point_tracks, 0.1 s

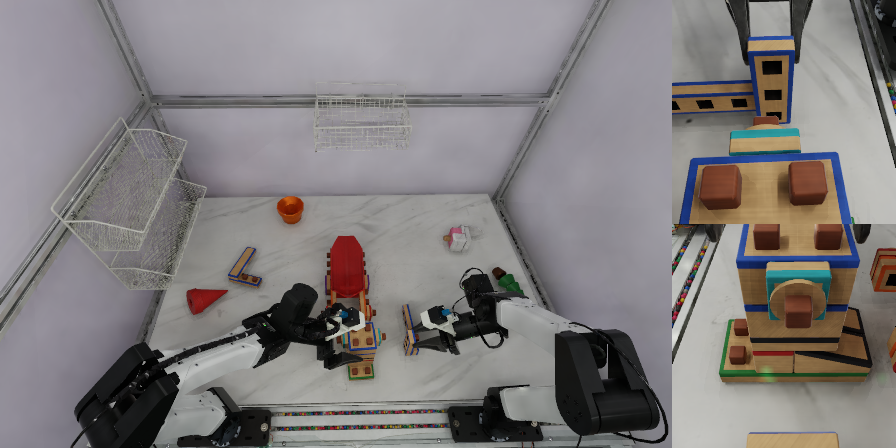R 193 276 787, -90 33 28, -8 -76 64, 31. L 47 269 760, 87 29 40, 4 76 -64, 87. Camera 878, 0 -65 -76
0: (465.8, 325.9, 0.753)
1: (418.1, 348.4, 0.770)
2: (413.2, 327.8, 0.803)
10: (309.9, 330.9, 0.712)
11: (358.1, 362.6, 0.726)
12: (354.3, 317.2, 0.795)

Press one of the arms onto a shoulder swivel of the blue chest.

0: (465.8, 325.3, 0.748)
1: (415.6, 340.5, 0.770)
2: (413.6, 332.3, 0.783)
10: (309.9, 331.5, 0.716)
11: (357.8, 362.3, 0.732)
12: (353.0, 317.3, 0.802)
